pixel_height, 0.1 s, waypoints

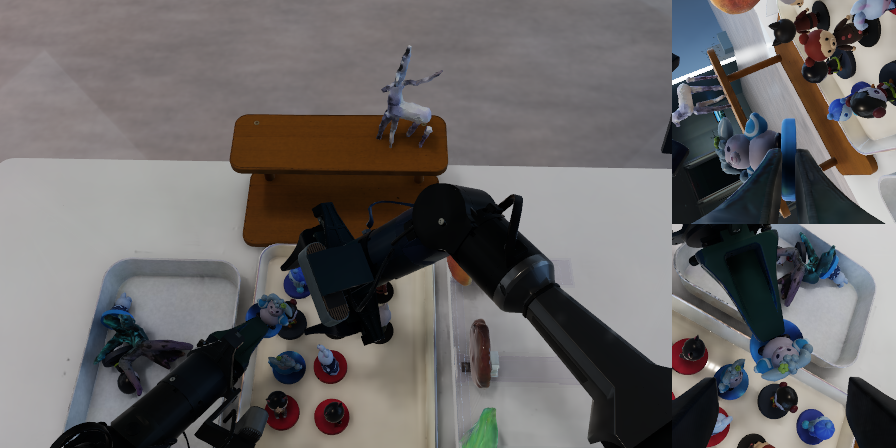R -63 670 324, -69 73 0, -34 -32 88, 67. L -127 722 301, 54 36 76, -45 89 -10, 7. Camera 866, -4 85 53, 100 4 0

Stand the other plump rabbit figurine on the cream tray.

R303303189496499500501 L261334151513508503493
